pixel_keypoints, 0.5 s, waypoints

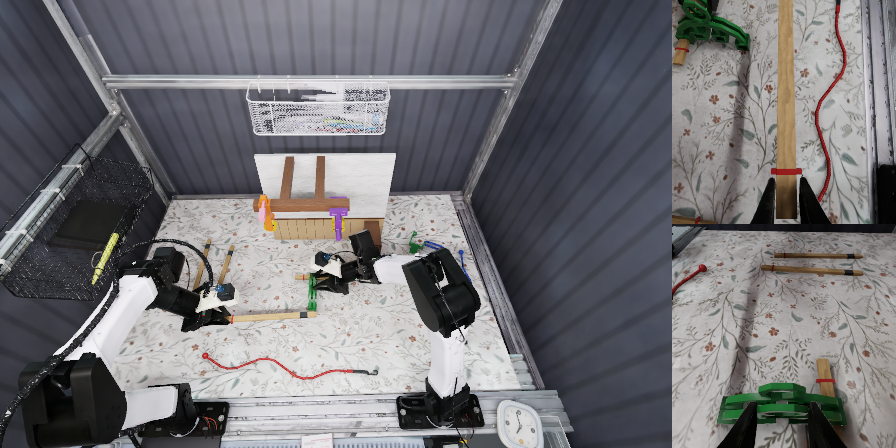R -57 170 926, -88 31 36, -2 -77 63, 34. L -276 234 781, 60 50 62, 10 73 -68, 14. Camera 891, 0 -64 -77

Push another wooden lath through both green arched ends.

R517570502482590515481582492 L352598684389624671391616655
